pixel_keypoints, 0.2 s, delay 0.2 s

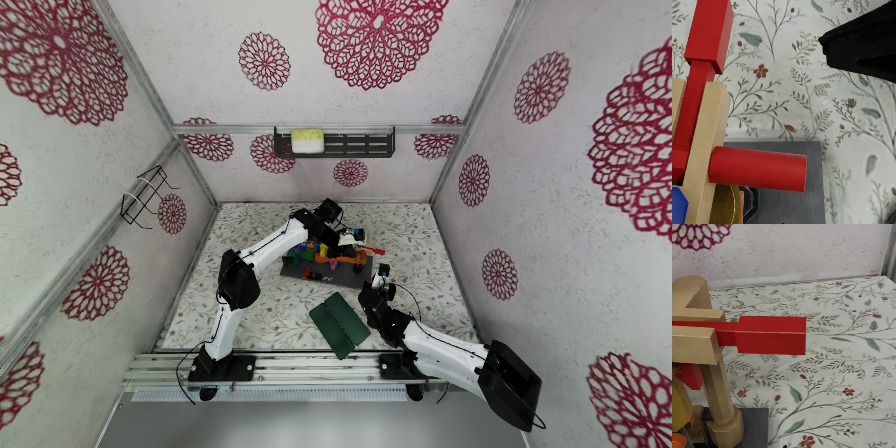R 149 165 800, 18 -61 77, 98 15 -11, 0. L 59 111 821, 69 56 46, -20 76 -63, 0. Camera 887, 0 -64 -77

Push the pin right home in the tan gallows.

R541615500540570500546571500 L493520501516550501517543501
